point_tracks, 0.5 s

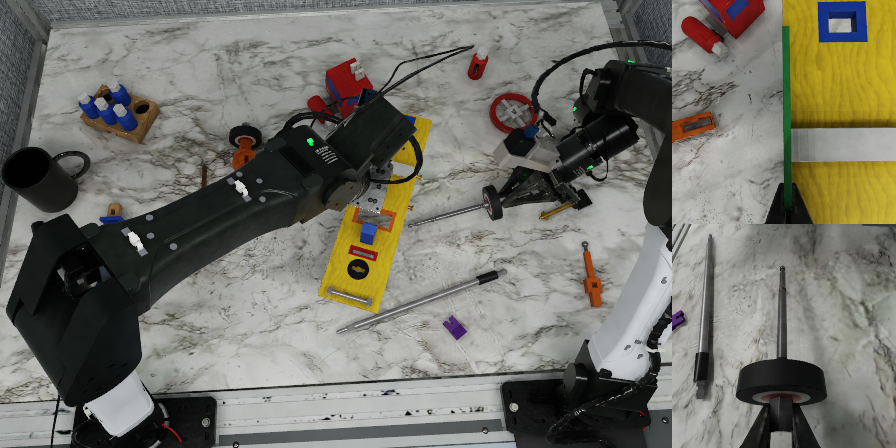R 269 -40 806, -71 51 49, -15 -78 60, 14. L 30 -68 737, 16 -11 98, 95 27 -13, 4. Camera 790, -1 -38 -93
0: (578.5, 154.6, 0.748)
1: (510.7, 206.7, 0.796)
2: (503.0, 190.2, 0.816)
10: (344.6, 178.9, 0.619)
11: (364.6, 179.1, 0.735)
12: (348.9, 174.8, 0.738)

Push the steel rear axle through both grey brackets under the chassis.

0: (655.3, 165.6, 0.595)
1: (562.7, 213.3, 0.674)
2: (558.7, 199.8, 0.683)
10: (344.6, 178.9, 0.619)
11: (363.4, 178.7, 0.735)
12: (350.1, 175.1, 0.738)
